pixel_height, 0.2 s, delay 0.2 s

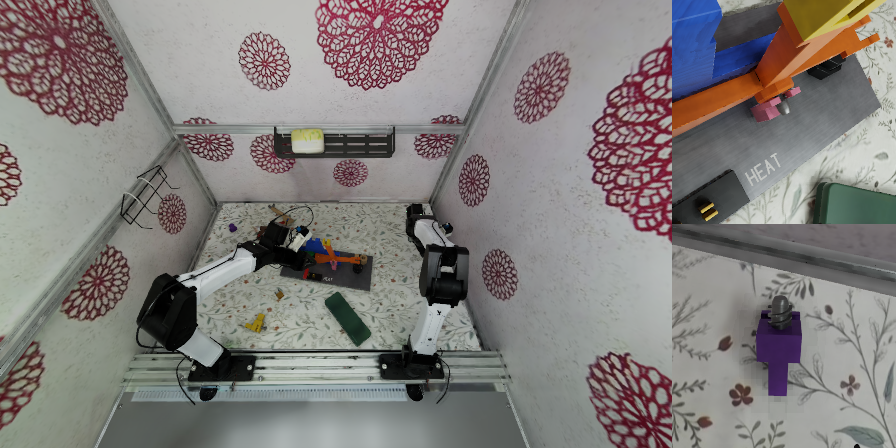R 378 788 527, 56 82 15, 24 1 -97, 53. L -94 742 435, 68 70 22, 66 -45 -60, 27. Camera 887, 0 77 64, 100 0 0

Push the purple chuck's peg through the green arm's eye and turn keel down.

R431247099501504495501 L310262144500500500499
